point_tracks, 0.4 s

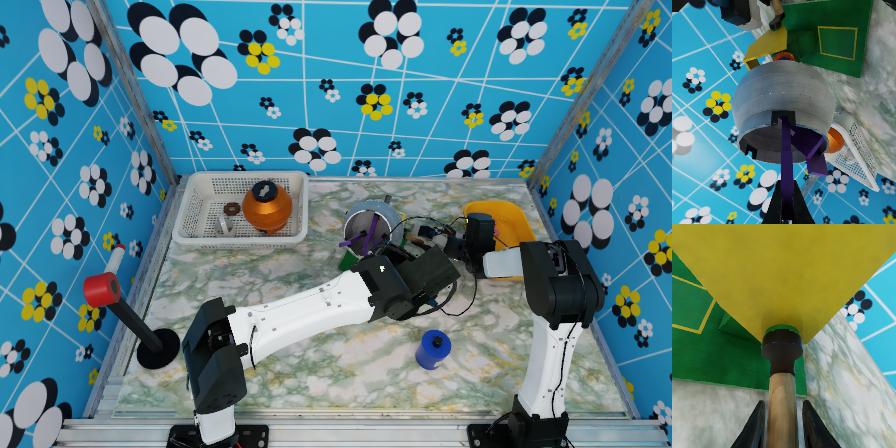R 226 41 1042, -72 -20 67, 37 -92 13, 28. L 86 58 753, -8 -35 93, -56 79 25, 8. Camera 876, 2 -62 -78
0: (457.6, 249.0, 0.962)
1: (414.2, 246.7, 1.039)
2: (420.2, 230.6, 1.045)
10: (391.8, 282.2, 0.641)
11: (374.6, 258.0, 0.756)
12: (382.8, 247.4, 0.750)

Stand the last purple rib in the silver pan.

0: (457.6, 249.1, 0.962)
1: (414.2, 246.5, 1.039)
2: (420.1, 230.7, 1.045)
10: (395.5, 282.4, 0.660)
11: (378.9, 257.6, 0.774)
12: (384.9, 250.3, 0.769)
